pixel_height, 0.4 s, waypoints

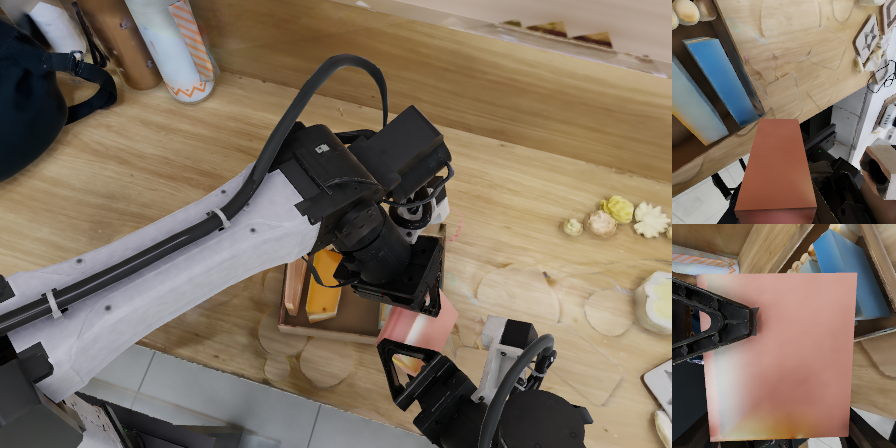R 74 560 64, -52 53 67, 49 83 -27, 77. L 89 543 127, 49 82 -30, 74 -58 -34, 34. Camera 704, 0 93 38, 100 0 0

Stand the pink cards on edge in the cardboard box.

R405364144500501499515 L416301161500499501466
